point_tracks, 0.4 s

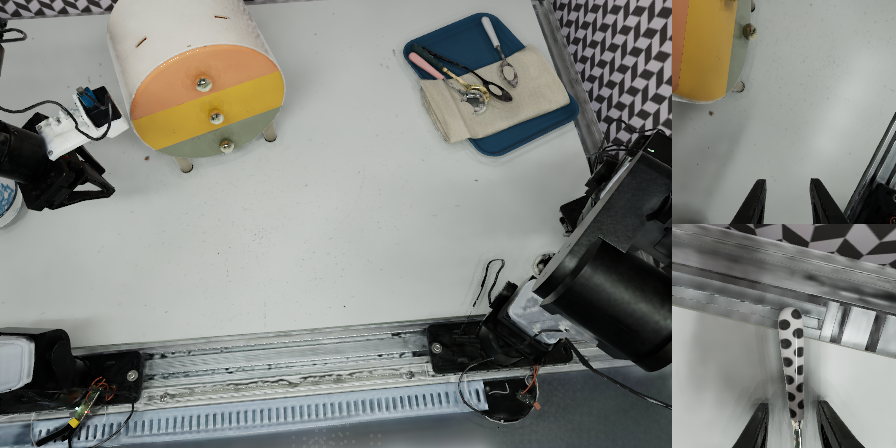R 400 31 751, 30 30 91, 33 86 -39, 37. L -307 -56 610, 38 18 91, 54 76 -37, 31. Camera 713, -1 -42 -91
0: (603.6, 220.4, 0.643)
1: (577.6, 228.0, 0.763)
2: (596.8, 259.4, 0.740)
10: (4.6, 151.0, 0.501)
11: (105.7, 195.0, 0.600)
12: (92.1, 166.6, 0.619)

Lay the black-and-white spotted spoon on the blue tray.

0: (601.8, 222.6, 0.644)
1: (578.9, 235.4, 0.760)
2: (592.4, 257.6, 0.744)
10: (4.2, 150.9, 0.500)
11: (105.4, 194.8, 0.600)
12: (91.8, 166.6, 0.619)
